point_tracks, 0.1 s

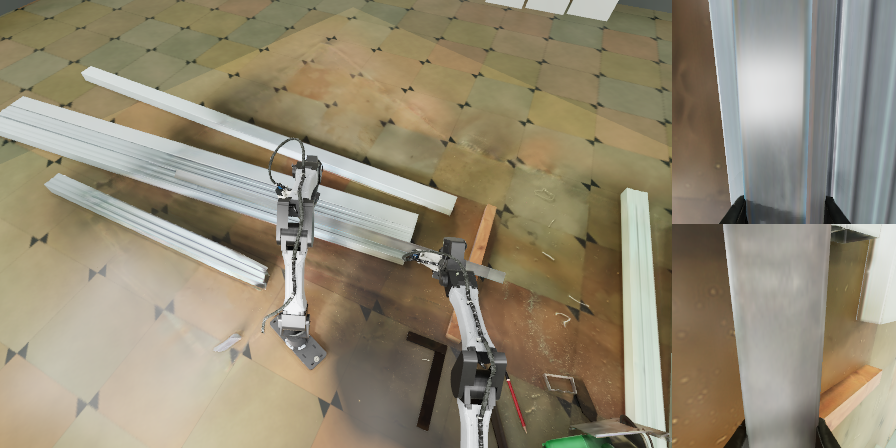R 356 116 1169, 16 -14 98, 26 -95 -18, 36. L -118 -40 1291, -19 50 84, 37 -76 54, 43. Camera 1095, 0 -59 -81
0: (448.6, 268.3, 1.052)
1: (440.6, 266.7, 1.174)
2: (445.8, 251.1, 1.164)
10: (307.9, 194.3, 1.190)
11: (307.4, 206.9, 1.308)
12: (300.1, 219.6, 1.274)

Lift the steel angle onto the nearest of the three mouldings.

0: (449.7, 268.7, 1.066)
1: (442.7, 262.8, 1.186)
2: (444.5, 257.2, 1.183)
10: (308.6, 196.4, 1.203)
11: (305.9, 214.1, 1.307)
12: (303.7, 218.0, 1.296)
